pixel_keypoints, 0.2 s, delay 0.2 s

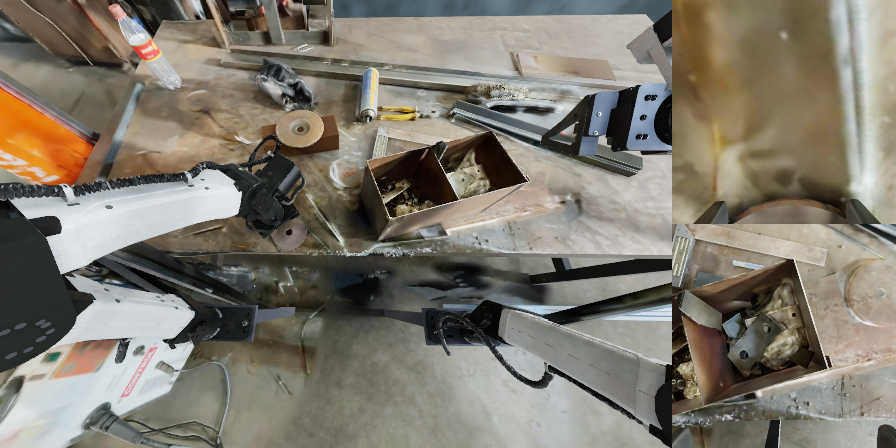R 362 -125 303, 2 -16 99, 100 0 -2, 94. L -157 -10 583, -5 18 98, 81 -57 14, 60. Camera 554, -2 -36 -93

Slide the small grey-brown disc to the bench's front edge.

R882323499 L435498475456506478435529471
